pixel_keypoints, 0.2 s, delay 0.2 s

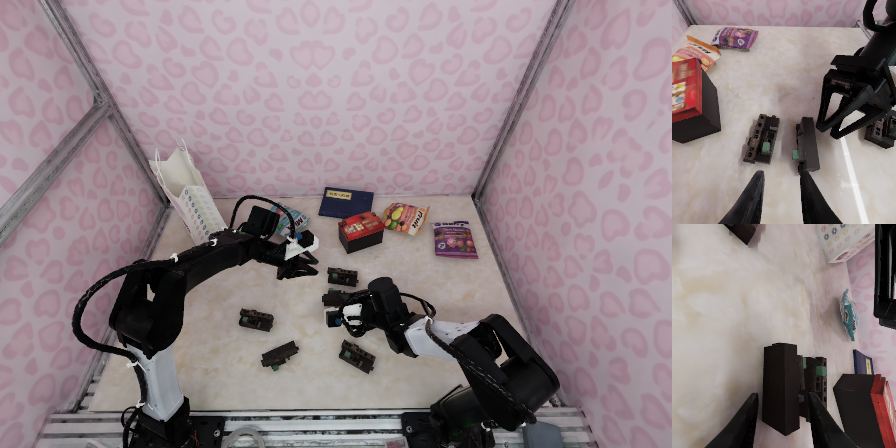R 22 216 890, -63 -3 77, -2 -100 -6, 42. L -62 116 888, 85 34 41, 1 75 -66, 31. Camera 880, -1 -65 -76

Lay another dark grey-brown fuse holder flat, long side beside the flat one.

R550628461515657436513610468 L436544500477578497478550503
